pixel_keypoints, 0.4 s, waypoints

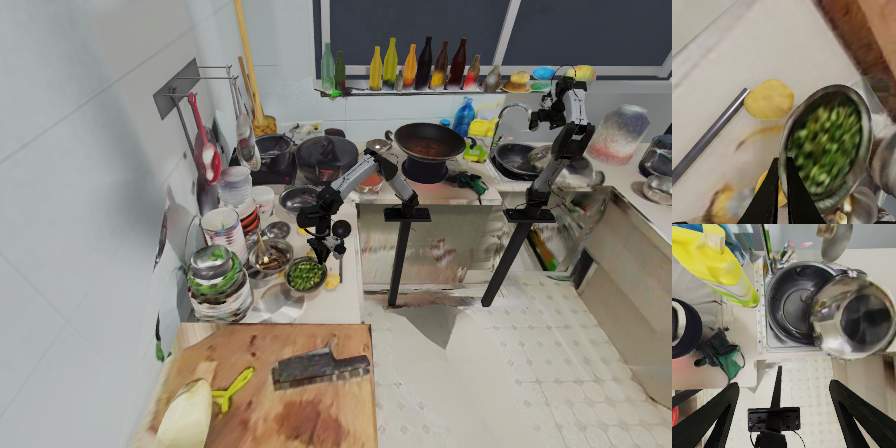R 939 -442 1537, 3 36 93, 100 2 -3, 92. L -53 140 1254, -4 97 24, -73 13 -67, 10. Camera 1019, -1 -74 -67

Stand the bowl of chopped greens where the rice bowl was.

R719330500 L486501482482549479486548474
